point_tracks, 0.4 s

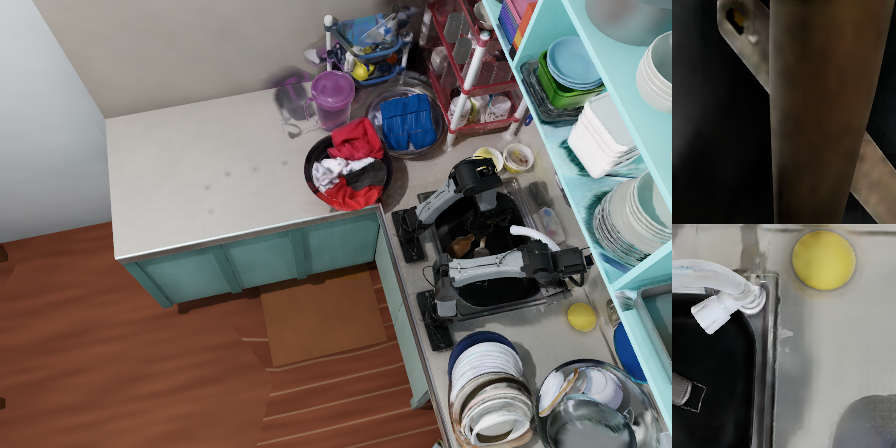R 606 159 1587, 46 27 85, 25 87 -42, 92. L 517 30 2131, 6 37 93, 65 69 -32, 42. Camera 1964, 0 -43 -90
0: (546.6, 272.6, 1.485)
1: (544.8, 262.9, 1.610)
2: (561.4, 299.6, 1.563)
10: (479.2, 219.8, 2.020)
11: (479.8, 237.8, 2.121)
12: (467.8, 226.3, 2.141)

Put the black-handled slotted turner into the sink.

0: (546.5, 272.5, 1.485)
1: (544.8, 262.8, 1.610)
2: (561.4, 299.6, 1.563)
10: (480.8, 210.7, 1.942)
11: (484.9, 227.4, 2.044)
12: (473.3, 215.1, 2.065)
